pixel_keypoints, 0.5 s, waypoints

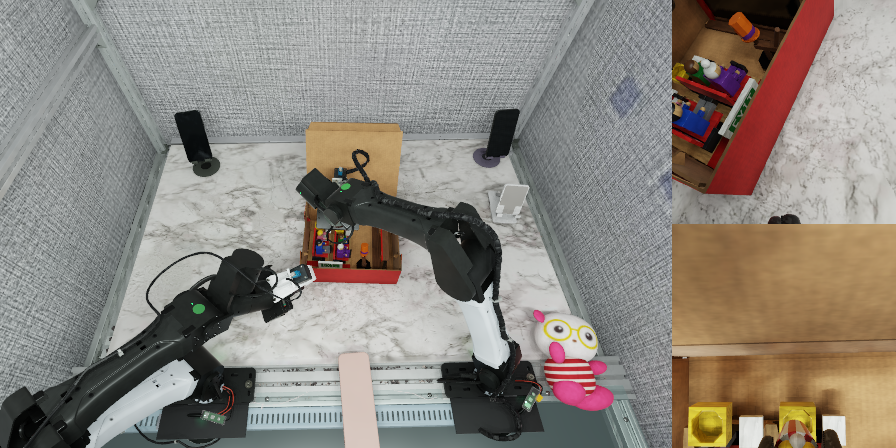R 7 -15 934, 2 4 100, 100 5 -3, 19. L -83 138 787, 64 -1 77, 37 88 -29, 0. Camera 856, 0 -55 -84

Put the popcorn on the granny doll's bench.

R502493517497497514509499514 L418608500464603499460586501
